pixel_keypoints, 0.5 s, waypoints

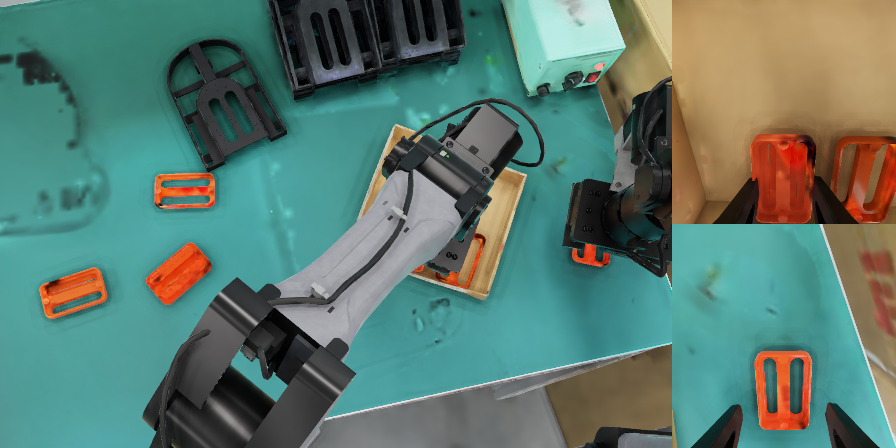R 296 10 825, 3 16 99, 97 22 -6, 62. L 91 19 833, 2 19 98, 93 36 -9, 40. Camera 822, 0 -30 -95

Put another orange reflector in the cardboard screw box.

R797487520725502517792524517 L588499499601534501561513500
